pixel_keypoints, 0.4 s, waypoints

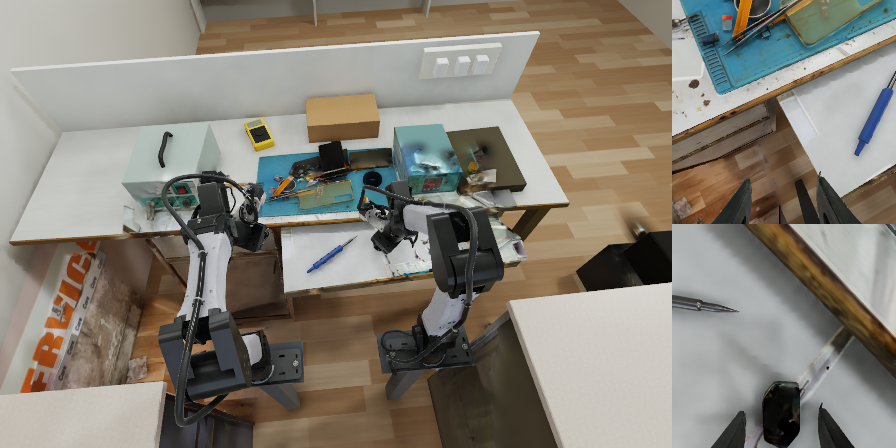R 134 51 1024, -21 30 93, 67 -65 36, 45. L -198 20 886, 24 0 97, 93 29 -23, 41. Camera 910, -2 -55 -84

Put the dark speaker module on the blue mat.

R562510507538541503553516507 L397514500434518499411506501
